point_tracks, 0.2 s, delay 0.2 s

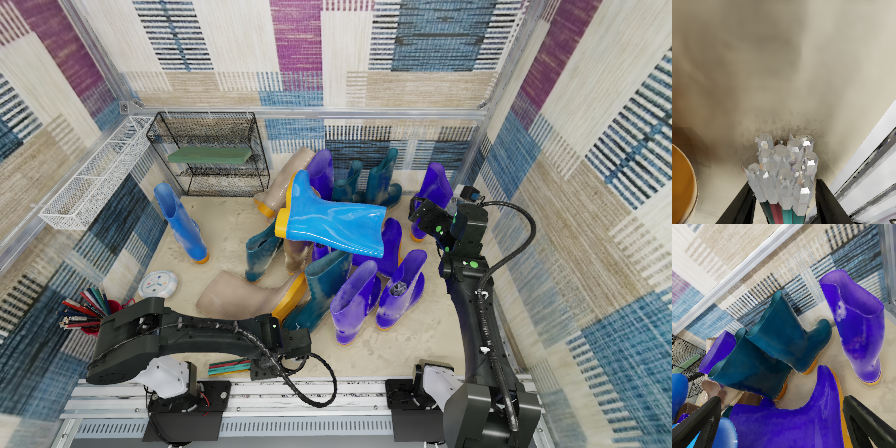R 242 -41 750, -14 -57 81, 82 40 42, 93. L -201 381 784, -25 54 80, 13 84 -53, 41. Camera 868, 1 -64 -77
0: (448.3, 235.6, 0.653)
1: (412.5, 199.2, 0.727)
2: (441.6, 217.0, 0.774)
10: (265.3, 354.1, 0.687)
11: (263.1, 374.0, 0.767)
12: (263.2, 349.8, 0.800)

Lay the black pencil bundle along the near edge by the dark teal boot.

0: (448.3, 235.6, 0.653)
1: (412.5, 199.1, 0.727)
2: (441.6, 216.9, 0.774)
10: (246.4, 347.4, 0.643)
11: (250.8, 363.7, 0.734)
12: (245.8, 339.4, 0.758)
